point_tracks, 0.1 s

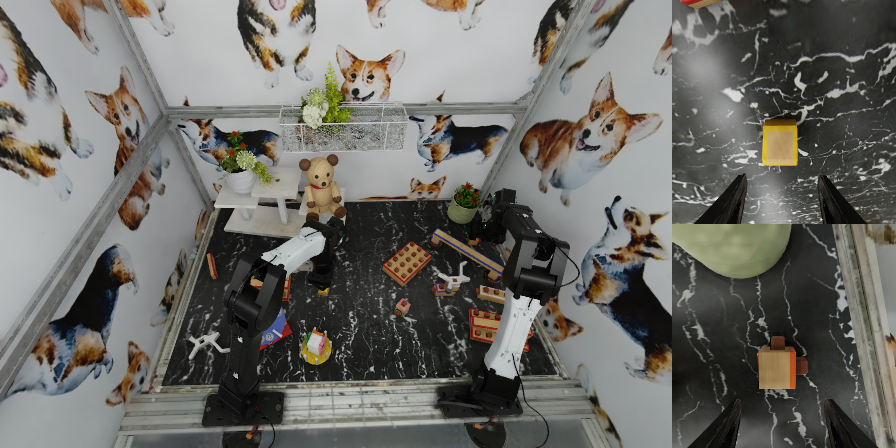R 525 50 1048, 7 33 94, 98 14 -13, 61. L -39 183 921, 2 65 76, 23 -74 63, 50. Camera 884, 0 -65 -76
0: (494.1, 227.2, 0.935)
1: (468.0, 236.0, 1.053)
2: (491.0, 239.3, 1.043)
10: (322.0, 260.3, 0.830)
11: (326.7, 271.7, 0.943)
12: (321.2, 290.7, 0.899)

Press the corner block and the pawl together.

0: (494.3, 226.4, 0.934)
1: (468.3, 234.9, 1.053)
2: (491.3, 238.3, 1.042)
10: (322.0, 260.3, 0.830)
11: (326.7, 271.8, 0.943)
12: (321.2, 290.6, 0.899)
